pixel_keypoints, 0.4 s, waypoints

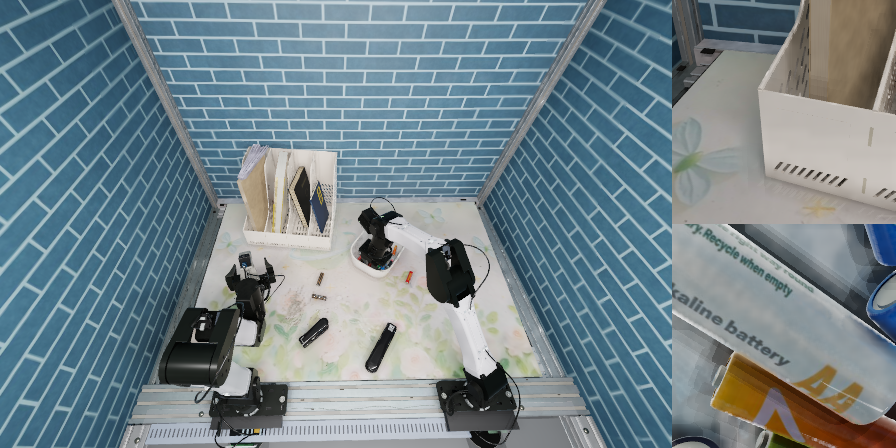R 125 150 1014, -13 64 76, 78 53 -32, 18. L -273 130 885, -29 -62 73, 96 -20 21, 91. Camera 895, 1 -64 -77

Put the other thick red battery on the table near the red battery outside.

R544527485533554484538559489 L418605500
